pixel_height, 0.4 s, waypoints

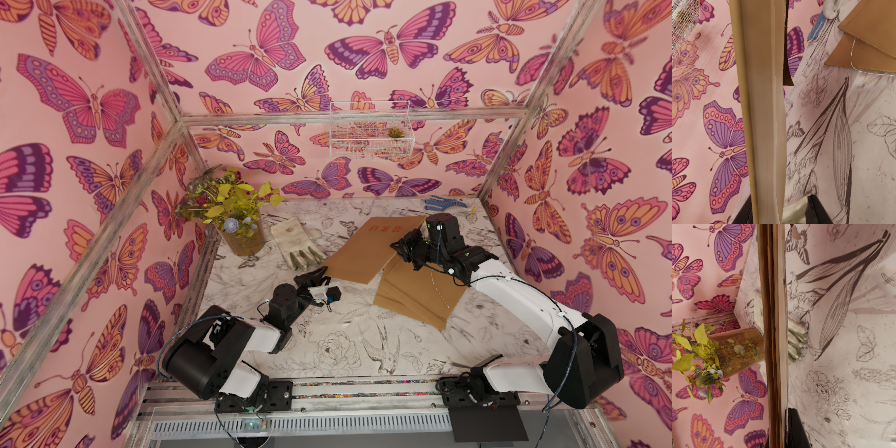R 164 675 472, -57 59 57, 40 81 -44, 3. L -44 751 426, 58 14 80, 39 81 -43, 29. Camera 891, -1 77 64, 100 2 0

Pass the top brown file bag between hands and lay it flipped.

R393245221505498503497 L312284159479496493501
